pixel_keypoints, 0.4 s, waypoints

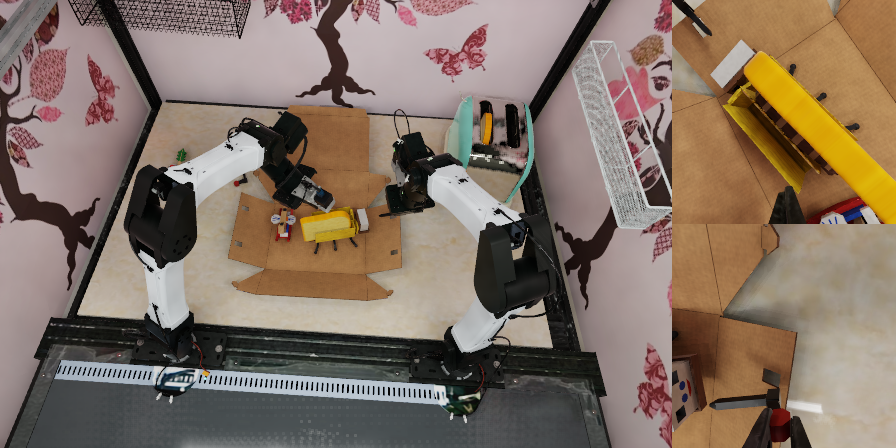R 159 -42 965, -8 22 97, 98 -15 11, 13. L -54 -46 945, 49 52 70, -57 80 -19, 0. Camera 915, 2 -50 -87

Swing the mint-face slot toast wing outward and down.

R578454503559480502570478501 L457428501483479500488469499
